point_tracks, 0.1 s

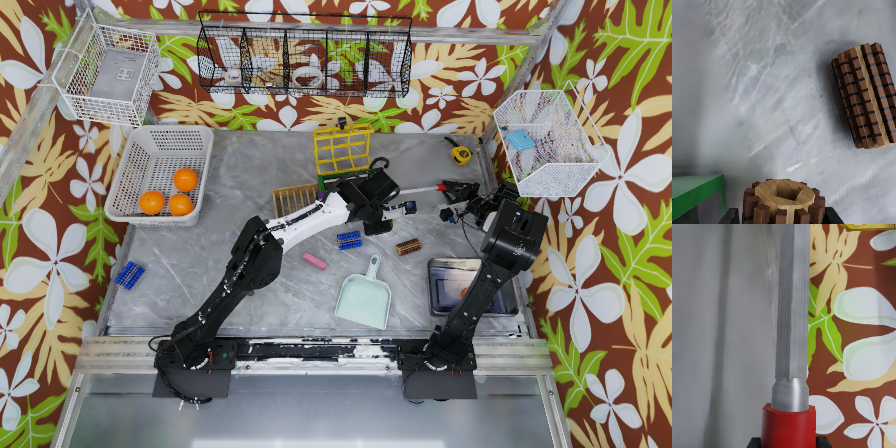R 339 -114 1120, -66 -54 52, -3 -68 -74, 24. L 140 -2 1035, 46 23 86, 7 95 -30, 37. Camera 981, 2 -49 -87
0: (479.5, 206.9, 1.058)
1: (444.4, 192.2, 1.136)
2: (447.1, 181.5, 1.104)
10: (369.1, 212.2, 0.932)
11: (386.3, 232.8, 1.026)
12: (384.1, 213.7, 1.043)

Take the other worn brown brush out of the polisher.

0: (479.5, 206.9, 1.058)
1: (444.6, 191.5, 1.134)
2: (447.0, 182.3, 1.106)
10: (373.2, 217.6, 0.950)
11: (389.8, 235.1, 1.047)
12: (387.7, 217.8, 1.061)
